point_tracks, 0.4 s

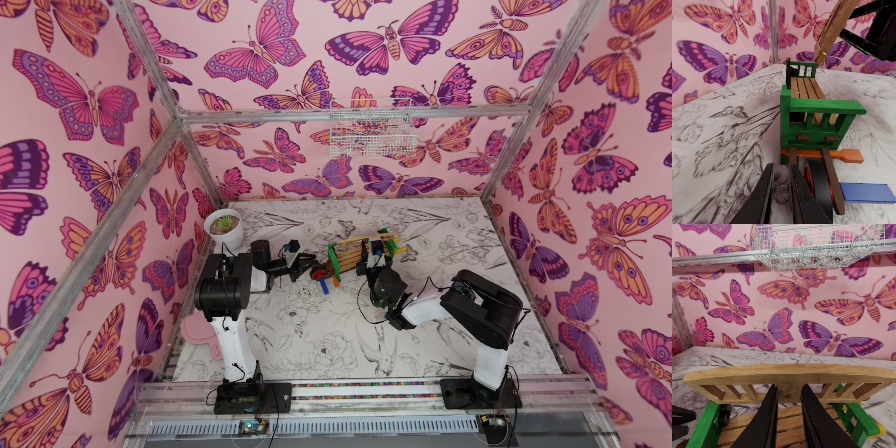R 97 60 862, -16 -80 58, 99 -14 9, 24. L -77 122 960, 91 -17 37, 37 71 -59, 19. Camera 887, -2 -64 -77
0: (377.3, 279.0, 0.792)
1: (360.6, 244.5, 0.860)
2: (374.4, 242.4, 0.864)
10: (278.6, 267.7, 0.915)
11: (315.2, 264.2, 0.948)
12: (311.5, 255.2, 0.971)

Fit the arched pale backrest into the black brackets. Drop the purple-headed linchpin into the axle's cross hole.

0: (379.8, 276.2, 0.801)
1: (363.4, 242.6, 0.868)
2: (369.5, 241.2, 0.871)
10: (277.2, 266.6, 0.909)
11: (314.0, 263.1, 0.942)
12: (310.3, 254.2, 0.965)
